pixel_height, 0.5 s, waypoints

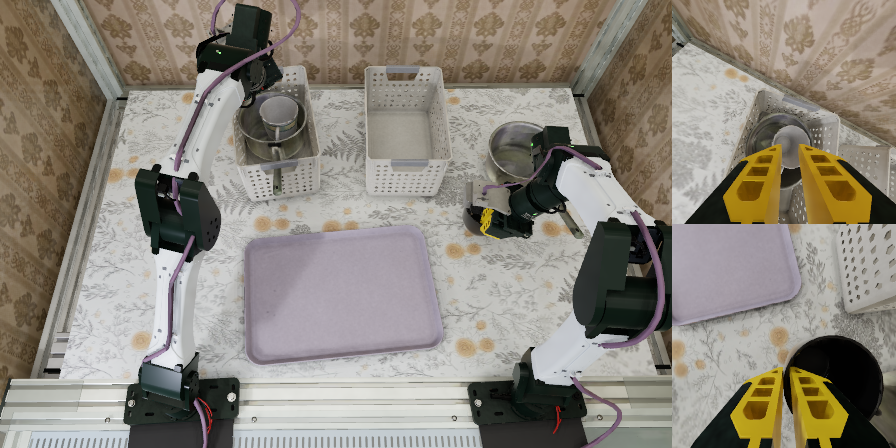R 285 857 467, -44 90 7, 12 -1 99, 6. L -167 747 743, -8 75 66, 87 -27 41, 17. Camera 956, 0 88 48, 100 0 0

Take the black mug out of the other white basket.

R485227079504499501494 L254078209500500500499
